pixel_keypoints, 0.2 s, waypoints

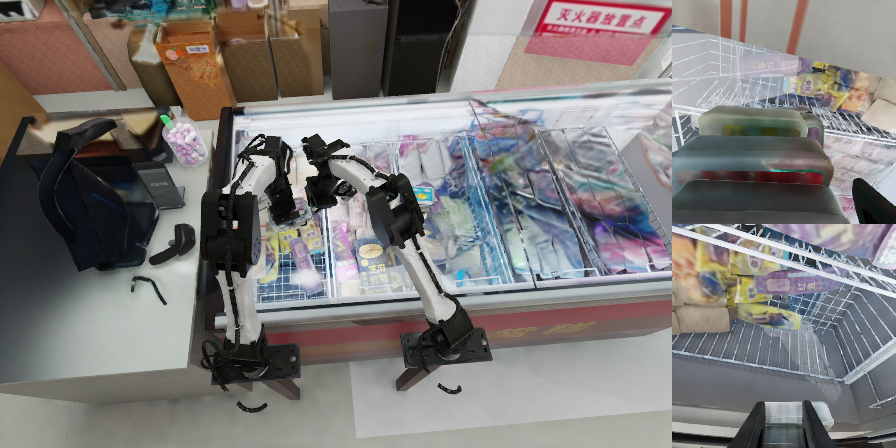R -68 -48 1117, -33 54 78, 34 83 -43, 26. L -139 -41 1064, 11 41 90, -32 -85 43, 91. Camera 956, -2 -49 -87

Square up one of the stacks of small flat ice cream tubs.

R490439500475465502480487498 L442452522447459521458509518
